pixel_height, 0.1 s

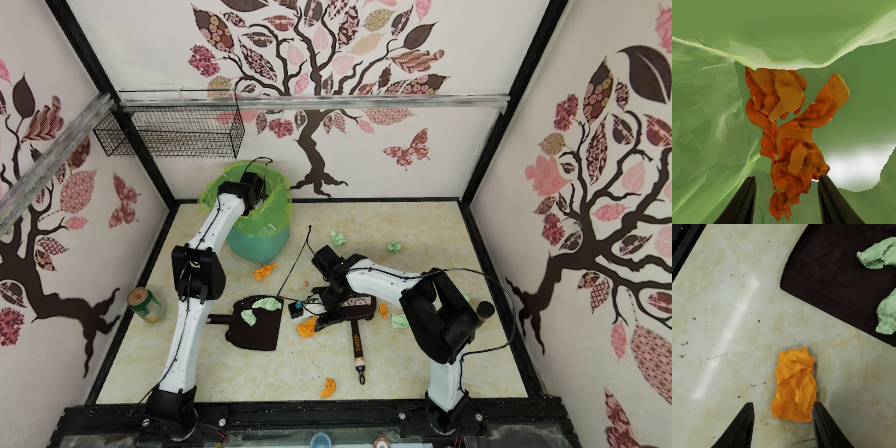R -59 831 353, -48 85 -21, -43 -1 90, 44. L -288 824 658, -14 97 22, 91 21 -35, 45. Camera 901, 0 76 65, 100 0 0

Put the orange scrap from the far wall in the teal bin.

R324325088499500499499 L251235069498498500501
